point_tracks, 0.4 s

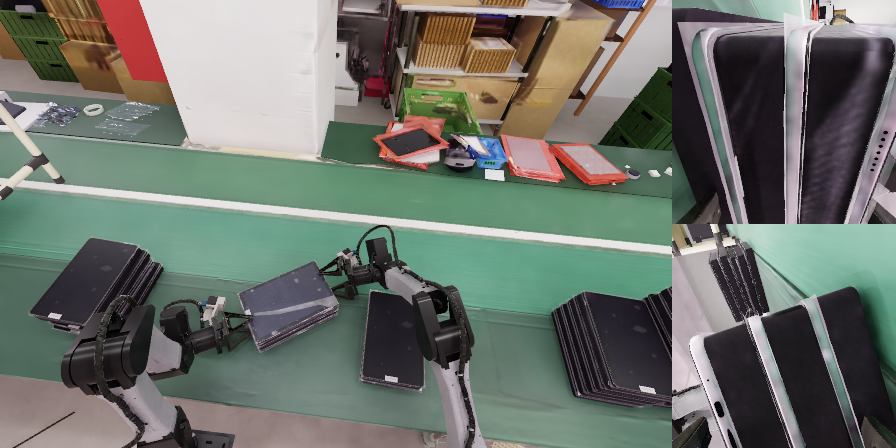R -29 175 931, -97 21 12, 24 75 61, 91. L -242 280 852, 88 -17 45, 23 -67 -71, 80. Camera 890, 3 -66 -75
0: (365.4, 274.5, 0.916)
1: (321.2, 270.1, 0.897)
2: (330.9, 293.6, 0.965)
10: (201.3, 340.7, 0.798)
11: (248.6, 317.5, 0.816)
12: (247.5, 333.4, 0.888)

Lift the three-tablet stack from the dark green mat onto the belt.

0: (361.1, 274.1, 0.900)
1: (316.7, 270.7, 0.868)
2: (324.9, 294.8, 0.937)
10: (202.3, 335.3, 0.789)
11: (250.4, 314.5, 0.806)
12: (249.1, 327.5, 0.875)
